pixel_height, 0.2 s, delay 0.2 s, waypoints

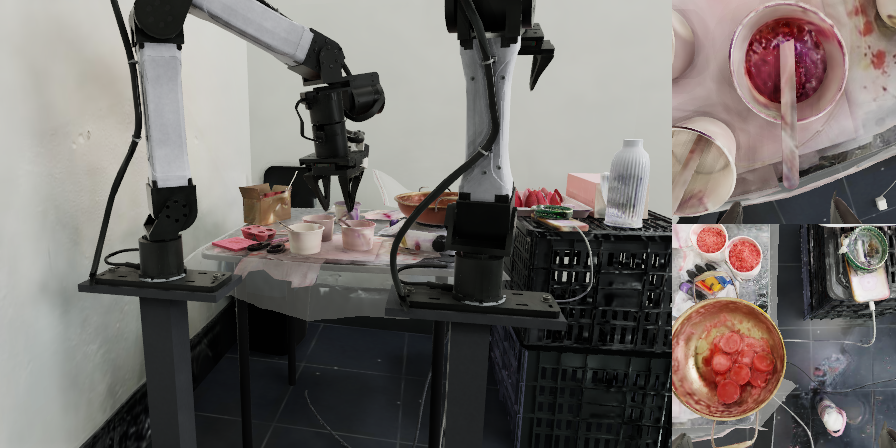R 286 -57 883, 10 89 45, 98 -2 -19, 92. L 3 150 863, 12 99 11, 86 -5 -50, 43. Camera 248, 0 21 98, 100 0 0

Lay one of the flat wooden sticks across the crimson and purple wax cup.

R502083305500500500500 L339200104503499499489
